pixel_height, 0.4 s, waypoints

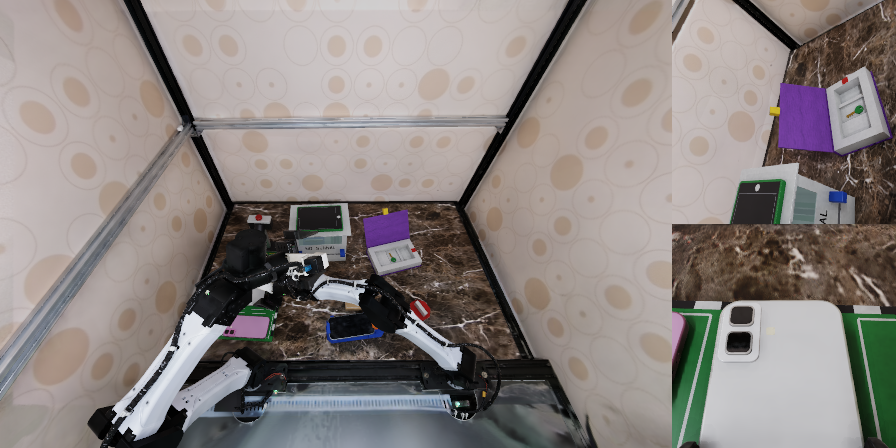R -274 844 380, -84 54 2, 2 0 100, 71. L -48 519 345, 76 33 56, 20 71 -68, 94. Camera 887, 0 76 64, 100 0 0

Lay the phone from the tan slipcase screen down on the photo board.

R259299025500498500489 L316253367500503502501
